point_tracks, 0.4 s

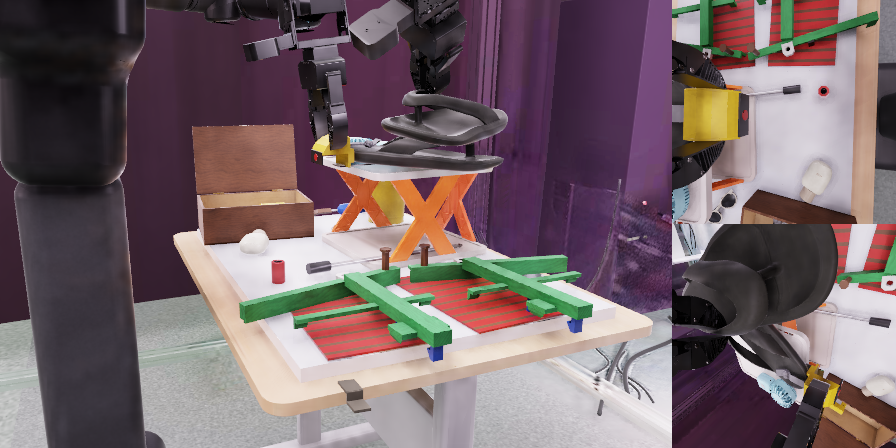R 143 -207 906, 12 52 84, -61 -63 48, 6. L -9 -140 1029, 12 95 29, -40 -22 89, 54. Camera 336, 0 -97 -24
0: (430.9, 25.3, 0.805)
1: (435.3, 92.9, 0.900)
2: (423.8, 84.2, 0.912)
10: (322.0, 72.7, 0.994)
11: (322.7, 141.4, 1.061)
12: (339.2, 145.7, 0.996)

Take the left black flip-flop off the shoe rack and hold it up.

0: (434.1, 2.2, 0.767)
1: (437.0, 74.2, 0.864)
2: (427.6, 67.3, 0.874)
10: (325.8, 66.7, 0.979)
11: (330.5, 137.4, 1.031)
12: (340.8, 139.1, 1.004)
